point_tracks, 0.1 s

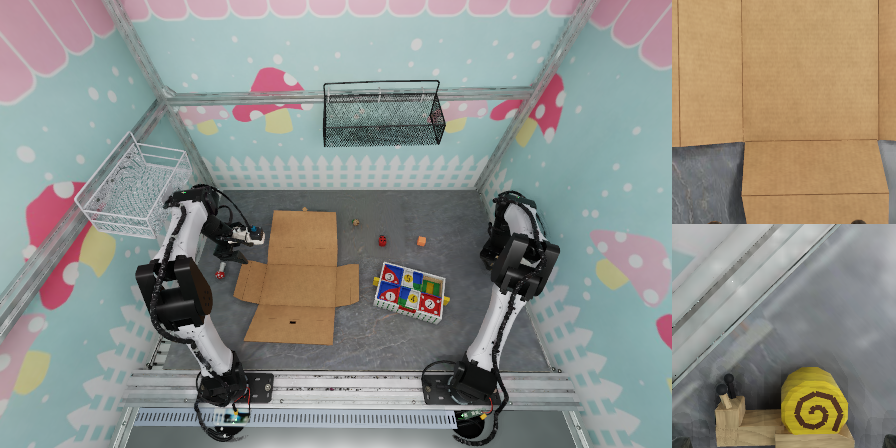R 552 121 965, 19 72 66, -68 59 -44, 87. L -272 88 846, 42 55 72, -6 81 -59, 57. Camera 881, -1 -59 -80
0: (501.6, 234.7, 0.885)
1: (500.9, 249.0, 0.988)
2: (487.9, 268.8, 0.941)
10: (218.1, 231.7, 0.760)
11: (243.5, 263.9, 0.823)
12: (249.8, 242.1, 0.868)

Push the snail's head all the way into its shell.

0: (504.4, 235.8, 0.878)
1: (503.8, 248.5, 0.983)
2: (490.4, 269.3, 0.939)
10: (218.0, 231.6, 0.760)
11: (243.5, 263.6, 0.823)
12: (249.8, 242.1, 0.868)
